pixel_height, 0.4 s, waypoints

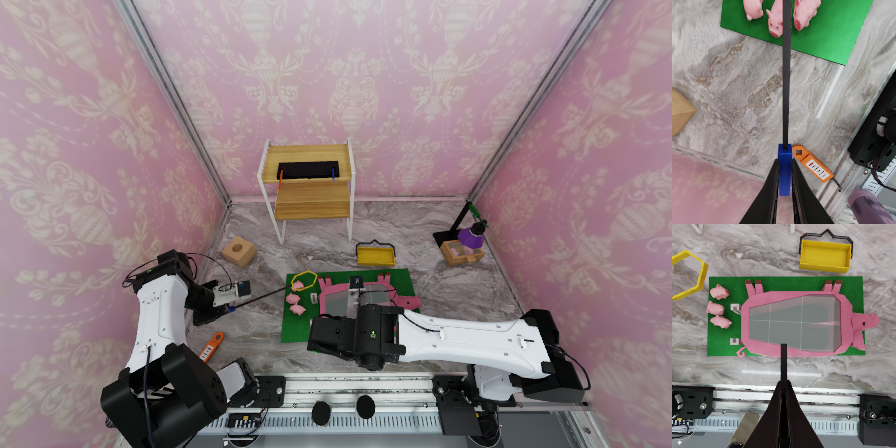R 49 606 177, -1 88 47, 100 -1 4, 6. L -318 668 233, 17 98 12, 32 6 -94, 13. Camera 797, 0 77 63, 100 0 0

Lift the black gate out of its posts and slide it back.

R330309184530499502494 L246305116516484459487
